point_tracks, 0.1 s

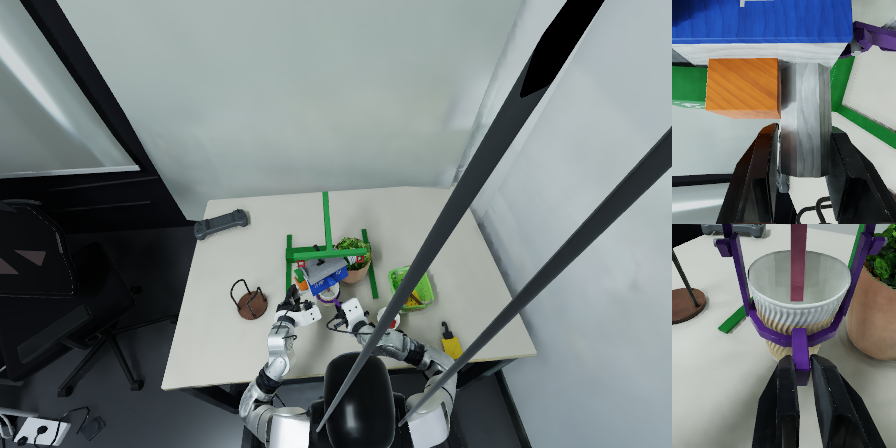R 10 254 940, -51 -38 77, 84 -43 34, 9. L -118 197 902, 10 -58 81, 21 81 55, 24. Camera 1023, -1 -62 -78
0: (361.8, 332.2, 0.848)
1: (335.4, 309.2, 0.935)
2: (343.2, 304.2, 0.945)
10: (286.7, 325.2, 0.805)
11: (298.2, 295.9, 0.914)
12: (293.9, 285.6, 0.890)

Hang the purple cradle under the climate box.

0: (361.8, 331.7, 0.847)
1: (333.4, 309.5, 0.931)
2: (344.7, 302.5, 0.945)
10: (286.7, 325.2, 0.805)
11: (297.0, 293.0, 0.907)
12: (295.1, 288.4, 0.896)
